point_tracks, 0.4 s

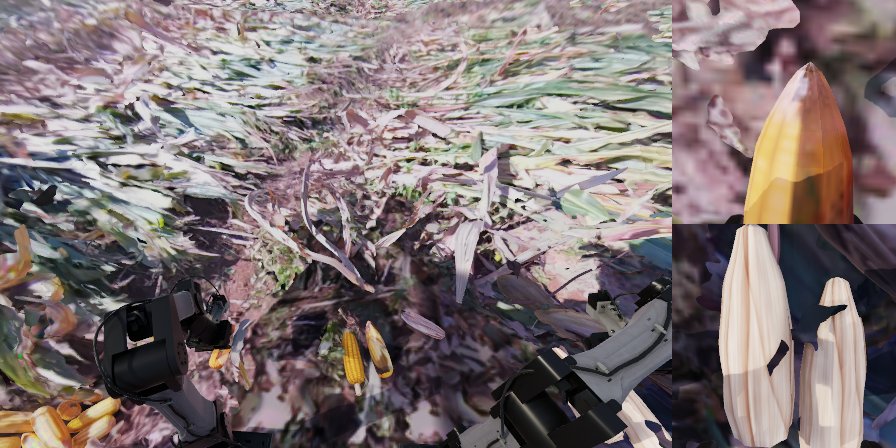R 530 273 590, 24 67 70, 97 -14 -20, 68. L -318 342 876, 19 63 75, 98 -14 -13, 43. Camera 1023, -1 -71 -71
0: (642.6, 341.9, 0.506)
1: (588.1, 368.5, 0.599)
2: (641.0, 366.3, 0.581)
10: (201.7, 328.9, 0.786)
11: (234.0, 343.9, 0.872)
12: (213.1, 345.8, 0.880)

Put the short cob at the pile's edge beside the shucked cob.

0: (642.7, 341.9, 0.506)
1: (588.3, 368.4, 0.599)
2: (641.1, 366.2, 0.581)
10: (228.9, 323.5, 0.784)
11: (257.3, 334.6, 0.879)
12: (240.7, 337.6, 0.883)
